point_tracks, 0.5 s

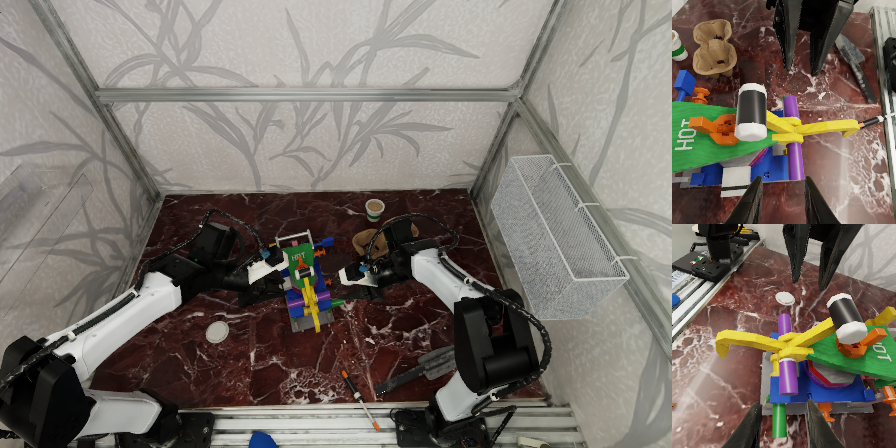R 14 155 809, -88 37 31, -22 -88 42, 33. L -129 145 784, 76 28 59, 22 74 -64, 31. Camera 892, 0 -63 -78
0: (388.5, 272.8, 0.773)
1: (344.5, 300.1, 0.798)
2: (339.4, 278.7, 0.821)
10: (230.9, 277.5, 0.713)
11: (281.3, 296.7, 0.767)
12: (278.7, 277.9, 0.800)

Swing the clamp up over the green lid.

0: (423.0, 280.3, 0.741)
1: (371.2, 292.1, 0.788)
2: (374.4, 271.2, 0.816)
10: (219.6, 294.0, 0.712)
11: (269.1, 313.3, 0.773)
12: (269.6, 286.9, 0.799)
